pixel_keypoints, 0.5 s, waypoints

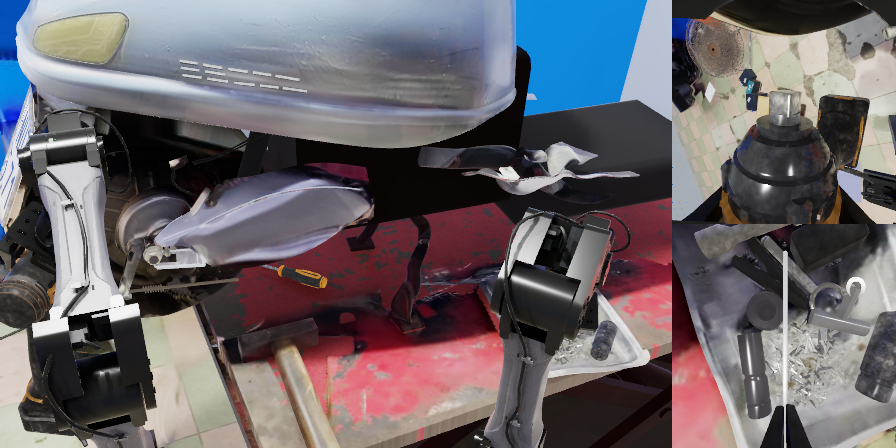R 360 175 1208, 7 52 85, 99 9 -14, 3. L -387 67 957, -51 58 64, 84 50 22, 66. Camera 884, 0 -83 -56

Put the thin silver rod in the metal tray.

R732625524710665524722666525 L232498500223589495191564505
